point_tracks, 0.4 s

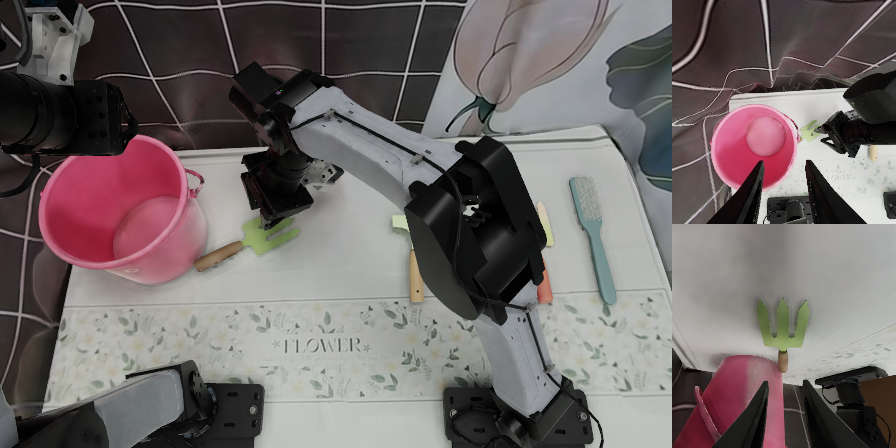R -113 -15 681, -38 53 76, 51 80 -31, 37. L -246 -106 481, 7 -11 99, 100 1 -7, 44. Camera 700, -4 -40 -92
0: (285.7, 164.9, 0.591)
1: (254.5, 199.4, 0.690)
2: (271.4, 229.0, 0.673)
10: (26.1, 112.1, 0.362)
11: (138.4, 127.1, 0.479)
12: (82.2, 127.2, 0.483)

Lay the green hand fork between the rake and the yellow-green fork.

0: (271.2, 165.4, 0.592)
1: (245.3, 201.6, 0.693)
2: (260.6, 230.5, 0.673)
10: (26.1, 112.0, 0.362)
11: (138.6, 127.0, 0.479)
12: (81.9, 127.1, 0.483)
